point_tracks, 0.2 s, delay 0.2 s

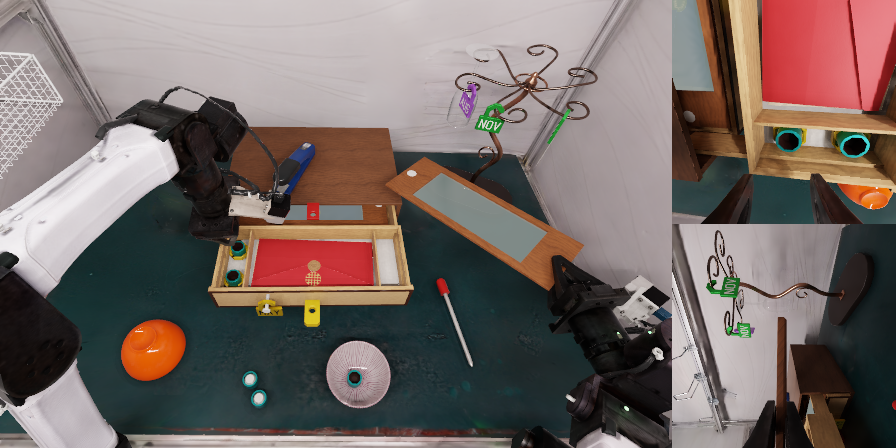R 346 65 557, -9 -74 66, 2 66 75, 6. L -187 10 628, 2 50 87, 2 87 -50, 40. Camera 688, 3 -61 -79
0: (602.6, 339.1, 0.477)
1: (561.6, 260.5, 0.547)
2: (554.2, 270.1, 0.566)
10: (207.3, 190.2, 0.524)
11: (227.6, 245.0, 0.613)
12: (231.9, 215.4, 0.643)

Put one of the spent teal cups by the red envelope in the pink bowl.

0: (602.5, 339.2, 0.477)
1: (560.7, 261.6, 0.549)
2: (555.1, 269.0, 0.564)
10: (222.2, 200.9, 0.569)
11: (234.5, 256.6, 0.647)
12: (239.0, 229.9, 0.682)
